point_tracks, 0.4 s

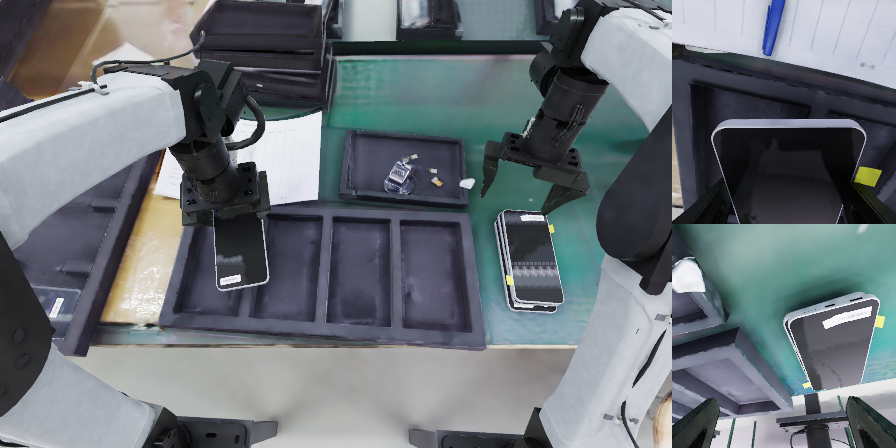R 279 -39 557, -9 72 69, 93 30 -20, 92. L -155 -11 560, 2 46 89, 98 -17 7, 76. Camera 572, -2 -47 -88
0: (554.4, 129.4, 0.474)
1: (478.8, 188.7, 0.568)
2: (552.7, 209.6, 0.546)
10: (212.0, 171.9, 0.453)
11: (267.3, 211.5, 0.563)
12: (206.1, 222.0, 0.556)

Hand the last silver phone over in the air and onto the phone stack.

0: (514.6, 125.0, 0.452)
1: (439.9, 164.2, 0.565)
2: (489.5, 216.2, 0.519)
10: (265.2, 151.8, 0.458)
11: (295.5, 185.4, 0.578)
12: (261.7, 215.8, 0.552)
